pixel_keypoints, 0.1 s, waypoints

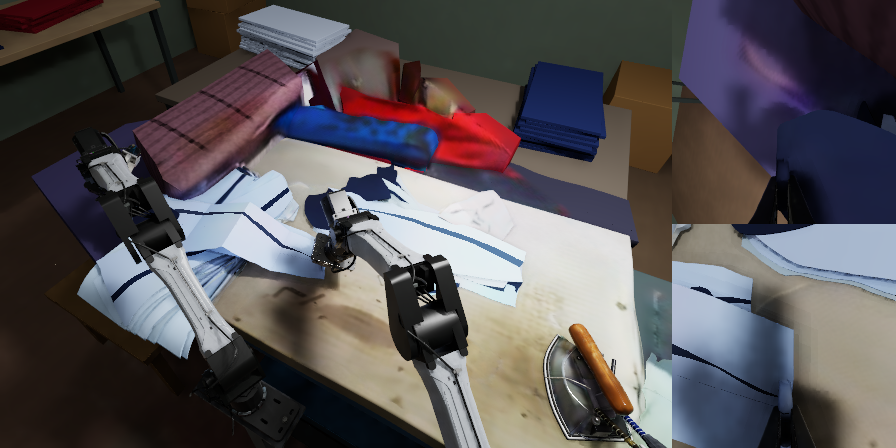R -27 93 951, -31 35 88, 93 31 20, 9. L -584 -79 1017, -42 20 89, 84 44 30, 9. Camera 775, 0 -70 -72

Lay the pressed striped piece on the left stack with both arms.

R503523502484537507491539506 L272425483278444483270439484
